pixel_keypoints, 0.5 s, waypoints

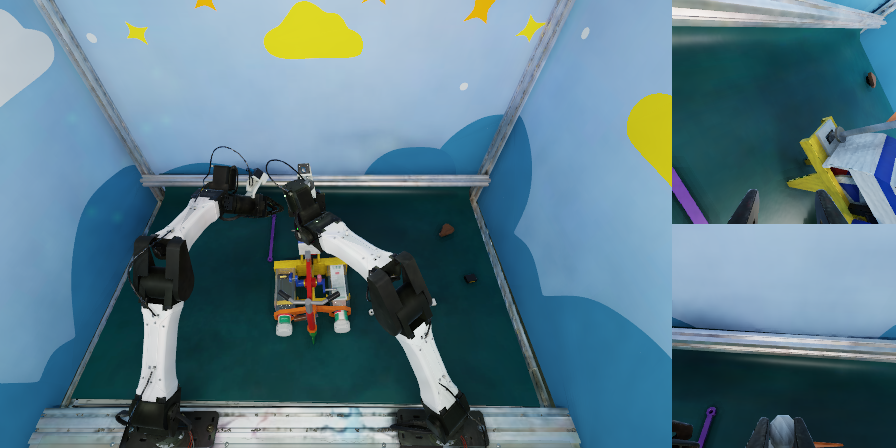R -84 -92 939, -7 -49 87, 100 -6 5, 14. L -185 -48 1008, 76 7 65, 65 -3 -76, 35. Camera 871, 0 -63 -78

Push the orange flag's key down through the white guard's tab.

R471482503467454502475453502 L405471500445476504438478497
